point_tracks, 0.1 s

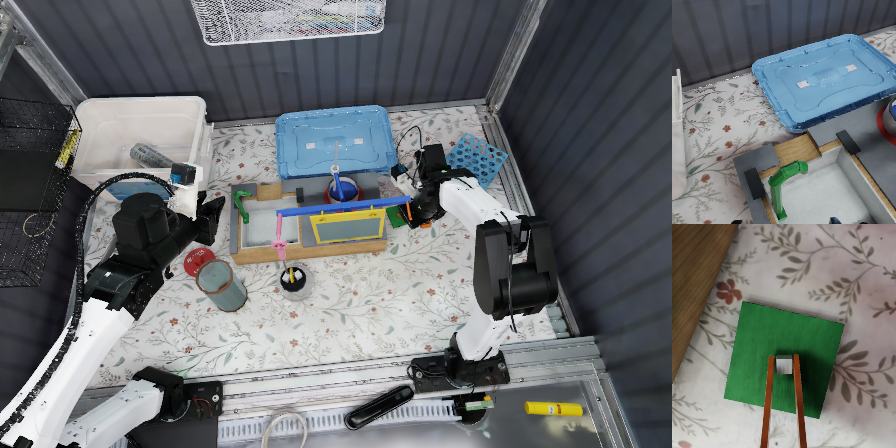R 186 -20 986, -13 22 97, 86 -46 22, 28. L -240 -48 770, 31 -56 77, 94 29 -17, 36. Camera 923, -2 -46 -89
0: (428.8, 202.6, 0.870)
1: (403.6, 220.5, 0.980)
2: (419.4, 211.7, 0.991)
10: (173.0, 235.8, 0.678)
11: (224.6, 203.3, 0.765)
12: (198.8, 195.3, 0.774)

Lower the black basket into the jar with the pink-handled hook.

0: (428.8, 202.7, 0.870)
1: (403.1, 220.9, 0.980)
2: (419.8, 211.5, 0.991)
10: (173.8, 237.0, 0.678)
11: (225.3, 204.4, 0.765)
12: (199.6, 196.4, 0.774)
